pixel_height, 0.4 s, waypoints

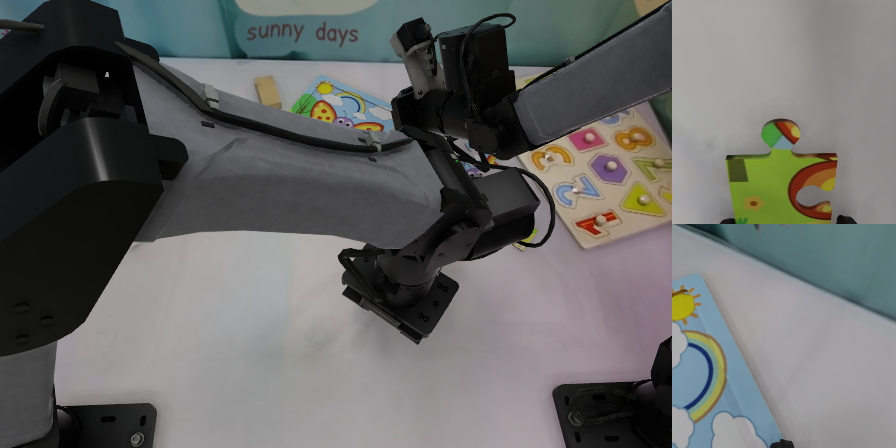R 108 514 508, -41 60 69, 86 0 50, 0. L 78 520 188, 1 100 0, 81 -1 -58, 46. Camera 533, 3 86 51, 100 -3 0

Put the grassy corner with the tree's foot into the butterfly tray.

R399109013498501498500 L389313012499499501490
